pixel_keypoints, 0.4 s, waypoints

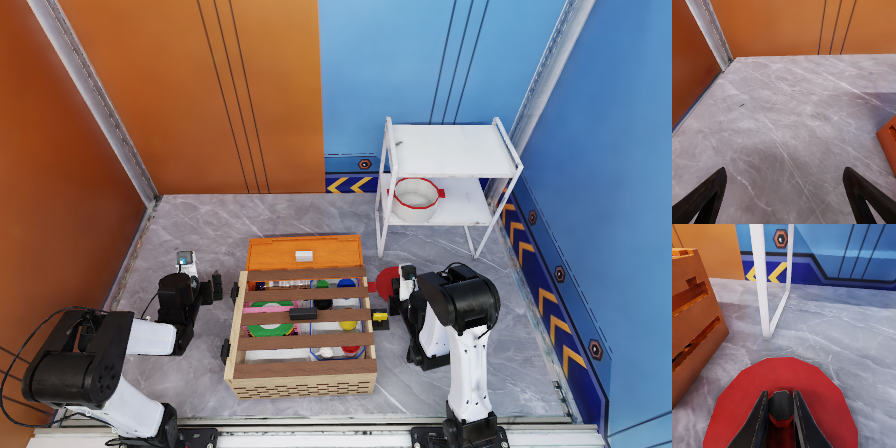R 173 160 1000, -16 -53 83, 99 -14 10, 20. L -369 137 955, -16 -41 90, 99 -5 15, 97. Camera 891, -1 -65 -76

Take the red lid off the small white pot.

R576634500552589499573583501 L352618500
